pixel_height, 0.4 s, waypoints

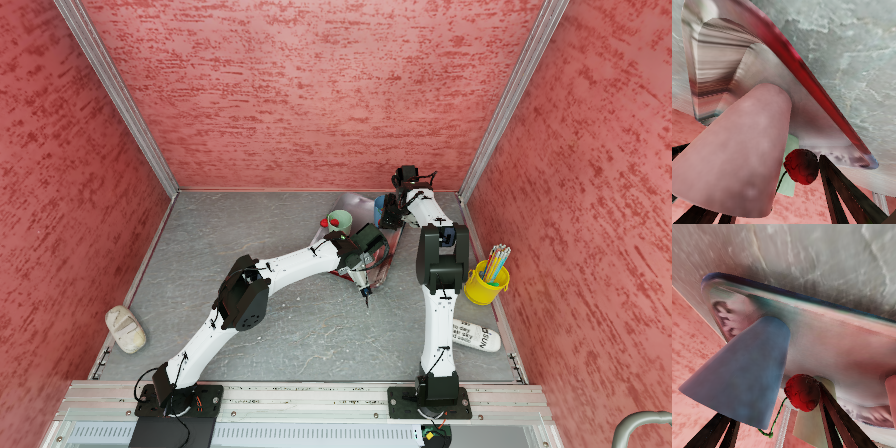R 174 808 692, -26 88 39, -24 33 -91, 72. L 59 812 531, 8 83 55, -91 28 -30, 71. Camera 895, 1 77 63, 100 -1 0

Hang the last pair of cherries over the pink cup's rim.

R384218087501499500489 L352255096502498498489
